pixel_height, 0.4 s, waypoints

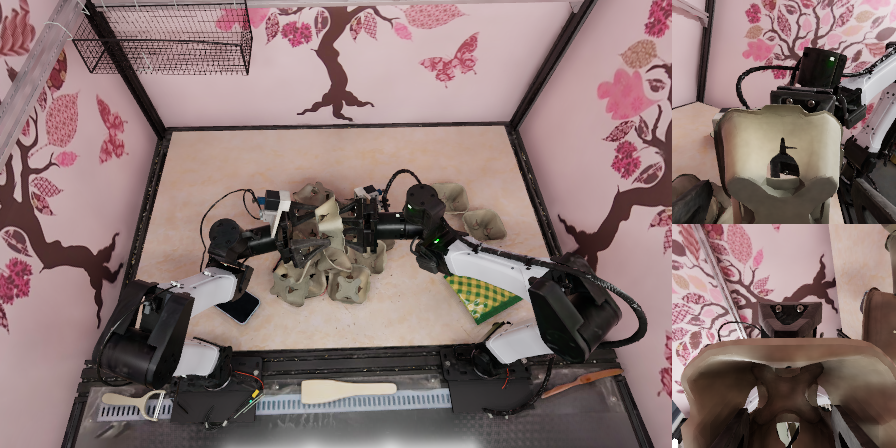R -1 674 373, -100 8 4, 7 97 -24, 53. L -31 674 373, 97 -10 21, 18 -28 -94, 92. Camera 917, 0 87 49, 100 0 0

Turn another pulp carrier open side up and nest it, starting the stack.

R343224243501500490513 L305225240495493503501
